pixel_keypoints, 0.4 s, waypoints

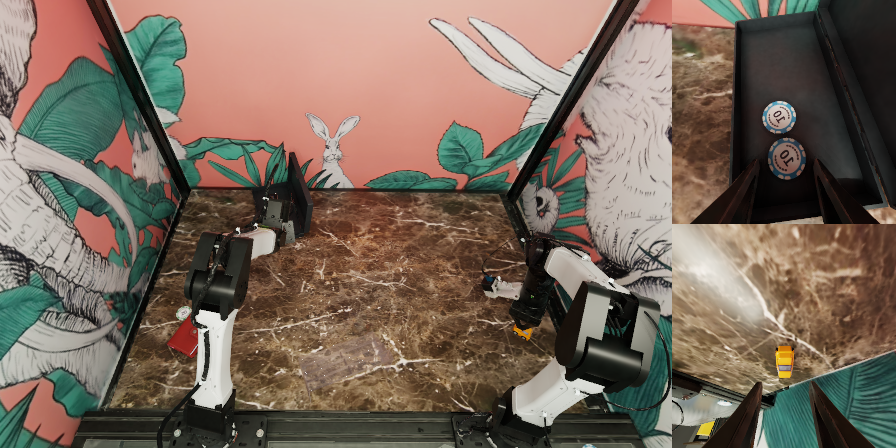R 475 237 864, 16 73 66, 63 -59 50, 49. L -185 23 1088, -13 -5 99, 98 -12 12, 55. Camera 878, 2 -63 -77

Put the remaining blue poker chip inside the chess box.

R694606521680661522688635517 L441514443457506450429511449
